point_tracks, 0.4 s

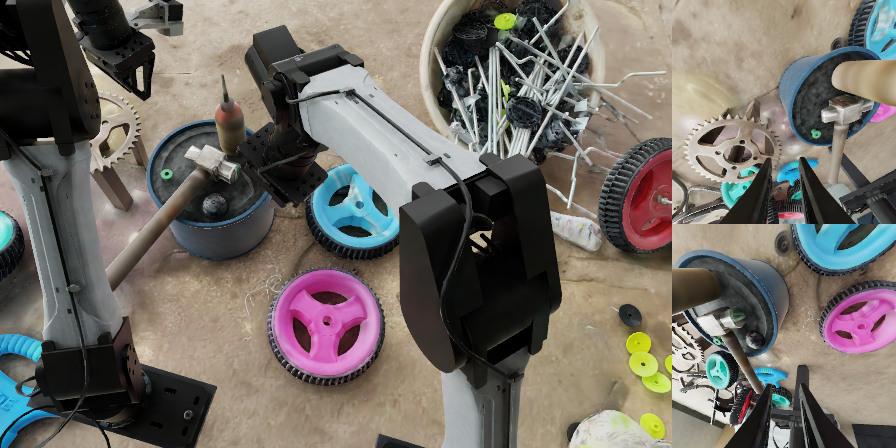R -96 -42 665, -37 40 84, 73 69 0, 30. L -302 -206 726, 3 54 84, 78 51 -36, 29. Camera 857, 10 -42 -90
0: (292.8, 147.9, 0.564)
1: (254.1, 181.6, 0.665)
2: (280.2, 206.2, 0.665)
10: (101.5, 16.8, 0.625)
11: (147.1, 95.0, 0.717)
12: (126.6, 81.5, 0.735)

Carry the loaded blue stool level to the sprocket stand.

0: (291.9, 147.3, 0.564)
1: (253.9, 180.3, 0.665)
2: (279.8, 204.7, 0.666)
10: (100.4, 14.1, 0.621)
11: (147.2, 92.1, 0.714)
12: (126.1, 77.9, 0.732)
